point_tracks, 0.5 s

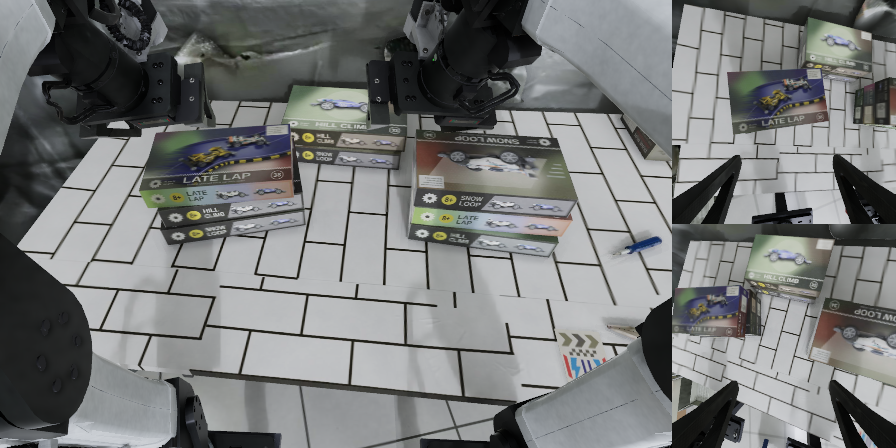R 89 -124 507, -22 21 95, 97 -1 23, 94. L -199 -122 506, 16 17 97, 98 -8 -15, 94. Camera 558, -1 -64 -77
0: (459.5, 65.0, 0.392)
1: (364.5, 119.7, 0.494)
2: (452.4, 123.7, 0.520)
10: (100.5, 70.8, 0.389)
11: (215.4, 117.5, 0.497)
12: (128.2, 128.7, 0.515)

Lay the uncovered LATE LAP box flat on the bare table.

0: (386.3, 77.5, 0.442)
1: (305.6, 118.0, 0.536)
2: (386.4, 124.4, 0.572)
10: (82.4, 87.3, 0.433)
11: (198.7, 119.8, 0.532)
12: (124.6, 132.3, 0.563)
